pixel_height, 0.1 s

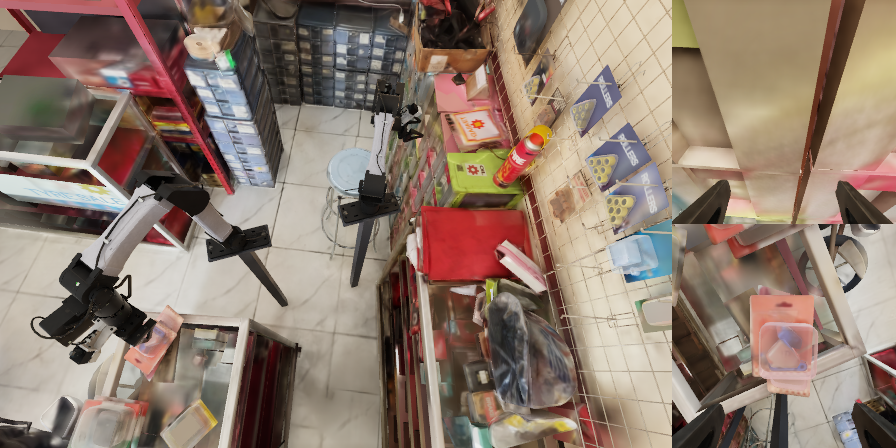R -511 857 97, -13 96 -24, -89 0 47, 92. L 357 1113 949, 97 24 1, 2 -2 -100, 76. Camera 1313, 0 91 41, 100 0 0

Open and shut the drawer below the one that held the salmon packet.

R132329457500500500501 L418141151501502497501
